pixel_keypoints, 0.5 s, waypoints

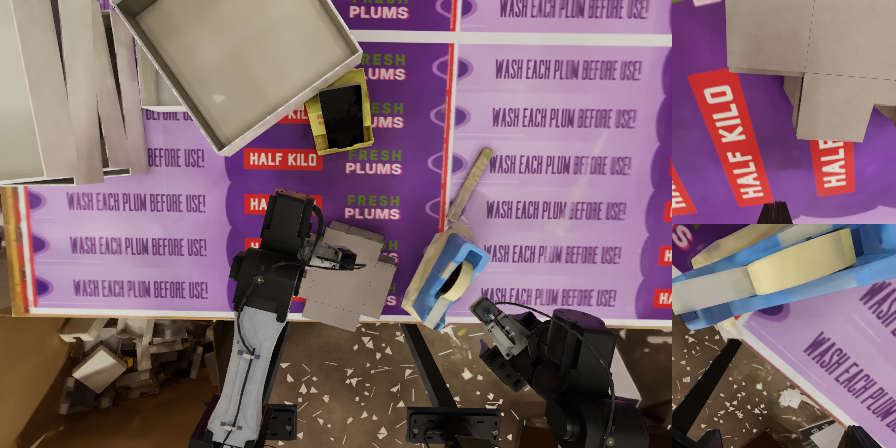R 278 184 688, -10 -17 98, 73 -68 -5, 60. L -79 26 741, 1 -16 99, -21 96 15, 2. Camera 846, -1 14 -99

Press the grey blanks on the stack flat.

R728744453661697462703651455 L472532529476520524478507526
